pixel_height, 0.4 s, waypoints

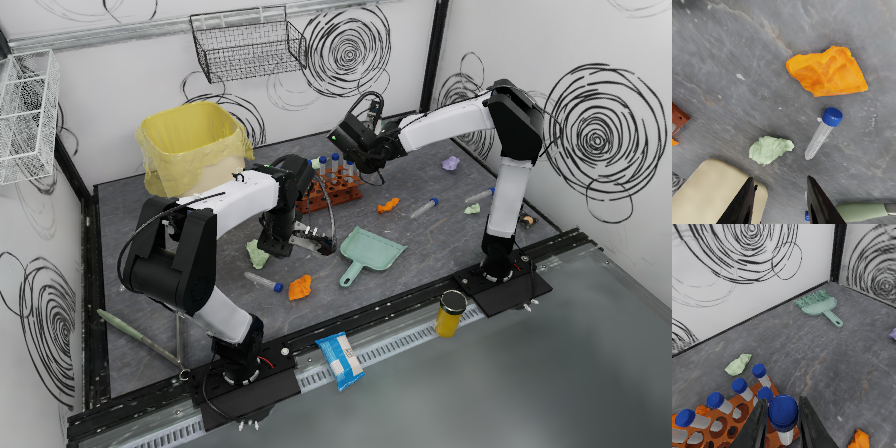R 74 604 922, 4 38 92, 98 18 -11, 20. L -123 681 635, -10 95 30, -28 26 -92, 34. Camera 792, 0 69 72, 100 0 0

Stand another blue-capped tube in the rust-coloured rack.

R361147175514503493485 L276264092478526519501
